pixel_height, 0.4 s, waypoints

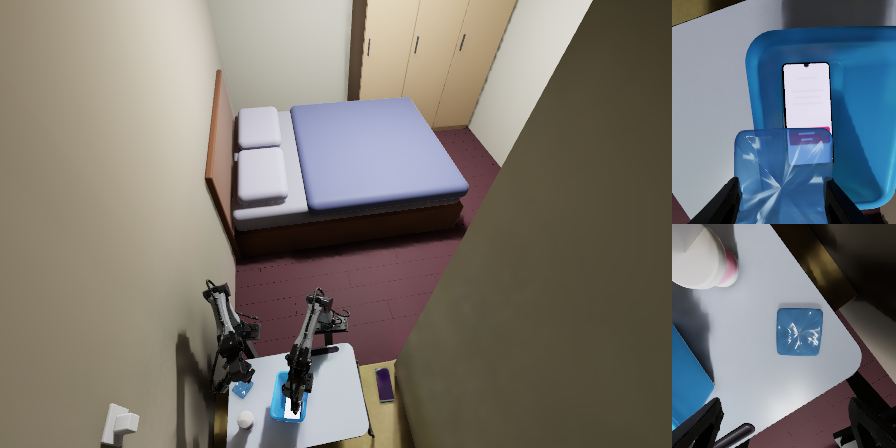R -413 1451 421, -4 98 -17, -87 5 49, 90. L -147 1439 363, -3 98 -17, -99 -1 12, 58. Camera 1604, 0 74 67, 100 0 0

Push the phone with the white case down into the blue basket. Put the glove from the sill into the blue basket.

R241383058504502505501 L289387154505493498494
